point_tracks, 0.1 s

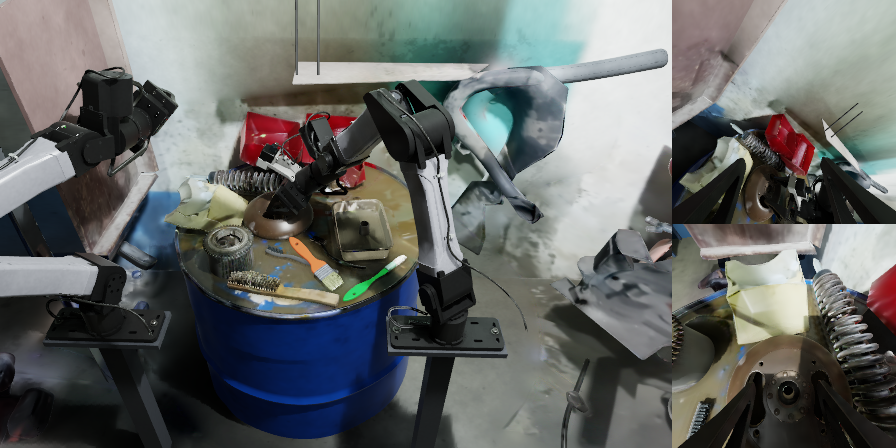R -135 -55 1204, -72 37 59, 27 -63 73, 66. L -342 -214 1009, 9 -42 90, 66 -66 -37, 81. Camera 790, 0 -77 -64
0: (313.1, 177.6, 1.134)
1: (269.6, 211.4, 1.173)
2: (283.0, 188.8, 1.235)
10: (128.7, 127.8, 0.901)
11: (170.9, 91.9, 0.991)
12: (142.8, 130.8, 1.028)

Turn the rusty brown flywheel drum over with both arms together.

0: (312.2, 180.2, 1.140)
1: (269.3, 214.6, 1.178)
2: (282.5, 191.9, 1.242)
10: (130.4, 128.6, 0.903)
11: (166.4, 84.8, 0.982)
12: (147.7, 125.6, 1.028)
